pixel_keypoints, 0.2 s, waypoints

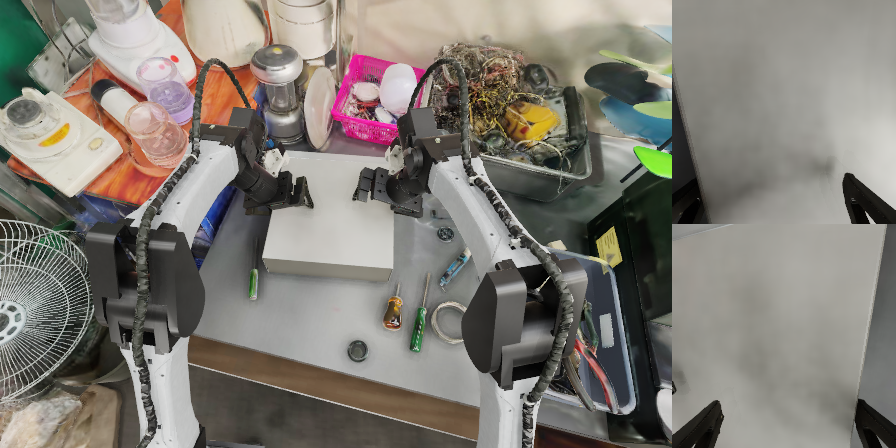R 85 -44 715, -37 24 90, 92 25 31, 93. L -98 -35 730, 42 36 83, 90 -13 -41, 93. Camera 699, 1 -51 -86

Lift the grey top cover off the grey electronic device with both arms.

R565428473505446464553467480 L426428475488461465443473480
